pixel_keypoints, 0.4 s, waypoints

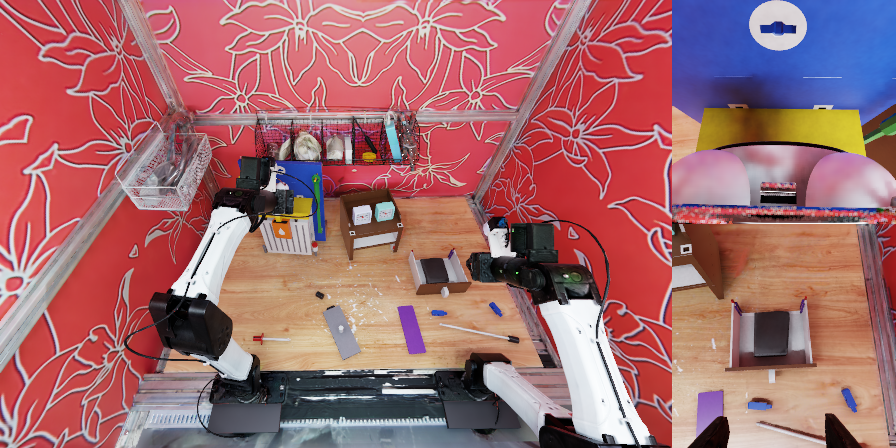R 374 101 697, 0 3 100, 100 -1 0, 59. L -177 -69 798, 6 -10 99, 100 5 -6, 85. Camera 862, -1 -66 -75

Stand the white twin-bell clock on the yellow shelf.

R675569500629559500660558500 L431451541454448535433448532
